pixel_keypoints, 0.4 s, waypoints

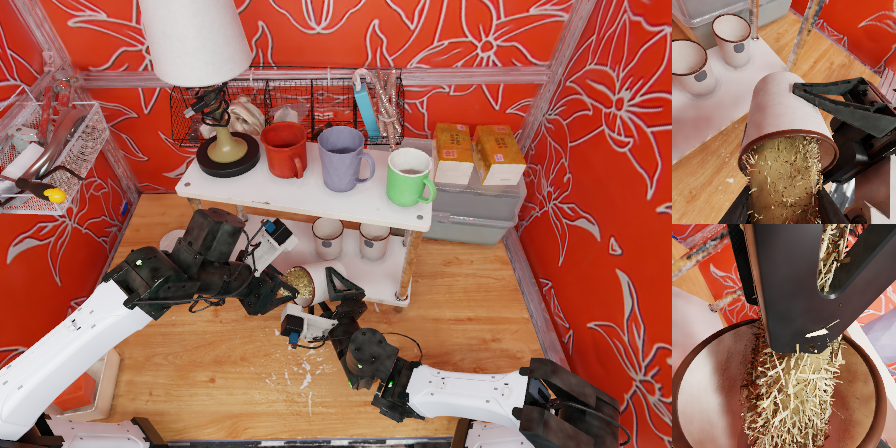R -26 116 731, -41 -73 55, 45 -68 -58, 73. L -88 111 685, 67 21 71, 57 46 -68, 39. Camera 882, -1 -64 -76

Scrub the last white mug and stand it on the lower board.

R513675501477609497496571505 L393584521457604525443582513
